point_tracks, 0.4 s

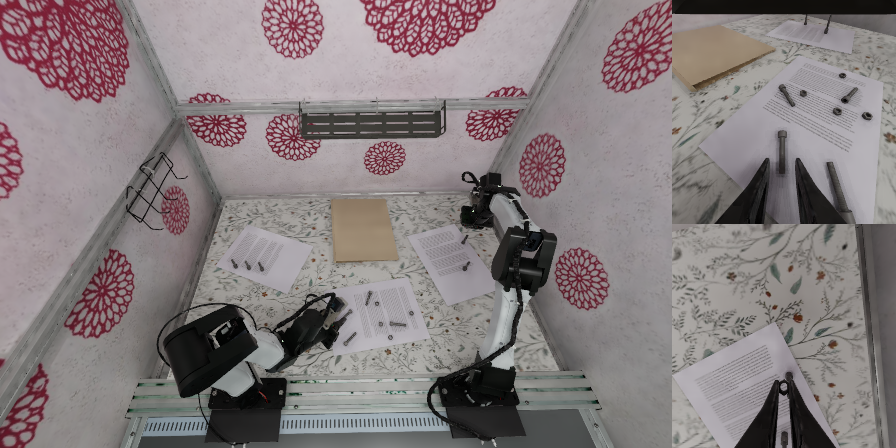R 481 4 1021, 5 34 94, 98 16 -11, 12. L 12 288 857, 64 -11 76, 67 56 -49, 27. Camera 880, -1 -63 -77
0: (481.9, 212.6, 0.909)
1: (463.0, 224.4, 1.023)
2: (472.1, 225.8, 1.020)
10: (312.3, 333.9, 0.766)
11: (345.3, 323.6, 0.845)
12: (334.8, 312.5, 0.868)

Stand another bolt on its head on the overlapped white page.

0: (481.6, 216.4, 0.911)
1: (465.7, 230.1, 1.022)
2: (471.5, 231.0, 1.019)
10: (313.9, 334.2, 0.778)
11: (345.1, 325.6, 0.861)
12: (334.8, 314.5, 0.884)
